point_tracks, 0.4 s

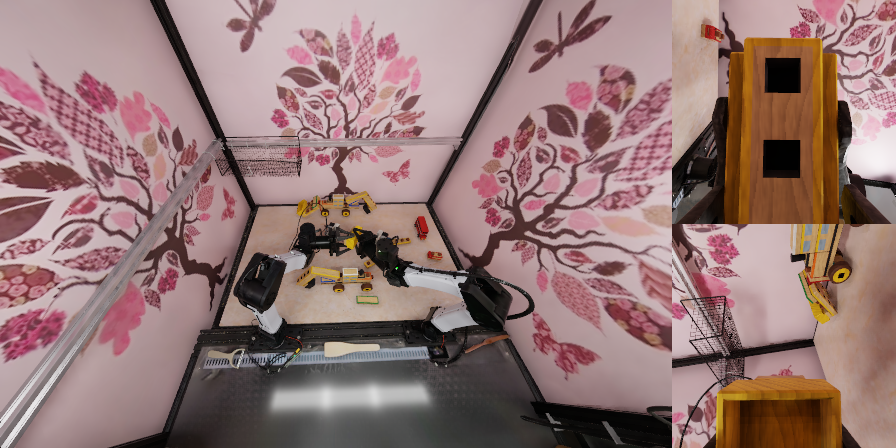R 86 48 812, -53 -54 65, 0 77 64, 52. L 60 74 781, 100 -2 4, 1 -77 -64, 64. Camera 871, 0 -64 -77
0: (374.4, 253.0, 0.734)
1: (356.4, 228.9, 0.789)
2: (355.3, 241.0, 0.835)
10: (321.6, 242.5, 0.777)
11: (351.1, 234.4, 0.754)
12: (350.0, 248.6, 0.808)

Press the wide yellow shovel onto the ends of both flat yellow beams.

0: (375.5, 251.9, 0.731)
1: (357.4, 231.1, 0.799)
2: (356.9, 236.4, 0.819)
10: (315.4, 242.6, 0.777)
11: (344.8, 234.4, 0.754)
12: (344.1, 248.8, 0.808)
